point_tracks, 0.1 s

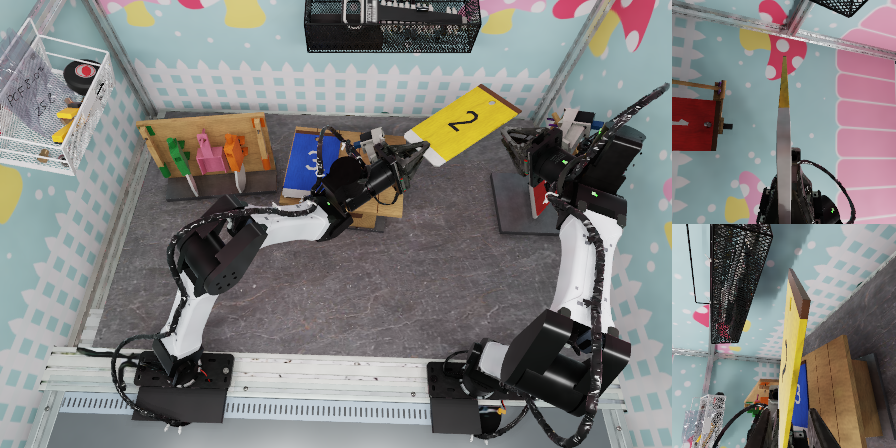R 320 -162 760, -49 -61 63, 39 49 78, 23. L 174 -153 815, 83 -55 4, -30 -52 -80, 4. Camera 922, 0 -48 -87
0: (562.8, 170.6, 0.685)
1: (507.8, 128.9, 0.743)
2: (509.3, 144.1, 0.776)
10: (373.5, 180.3, 0.810)
11: (422.7, 143.1, 0.805)
12: (424.4, 151.3, 0.825)

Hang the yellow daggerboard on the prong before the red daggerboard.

0: (559.6, 166.9, 0.687)
1: (503.8, 125.7, 0.742)
2: (503.9, 141.8, 0.776)
10: (374.2, 177.9, 0.808)
11: (423.9, 141.2, 0.803)
12: (425.4, 147.9, 0.819)
